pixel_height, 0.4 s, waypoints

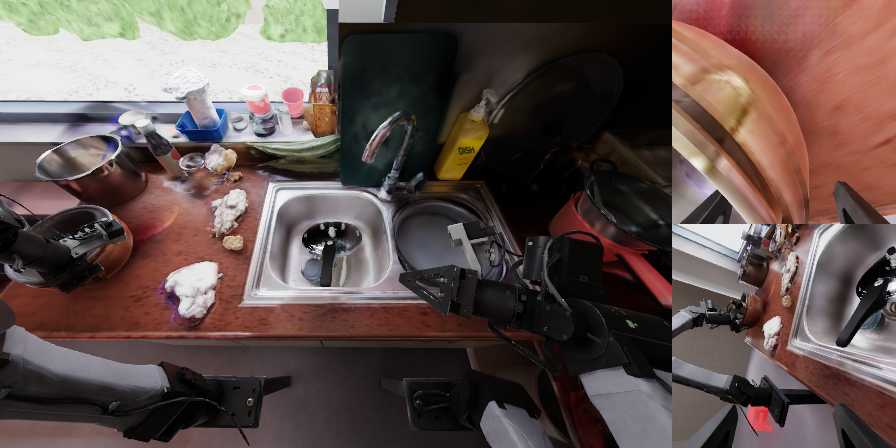R 130 361 127, -85 35 40, 47 85 23, 70. L -576 483 197, -21 96 16, 76 26 -60, 71. Camera 760, 0 83 55, 100 0 0

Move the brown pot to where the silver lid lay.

R412280399500500500501 L096273270495500494501
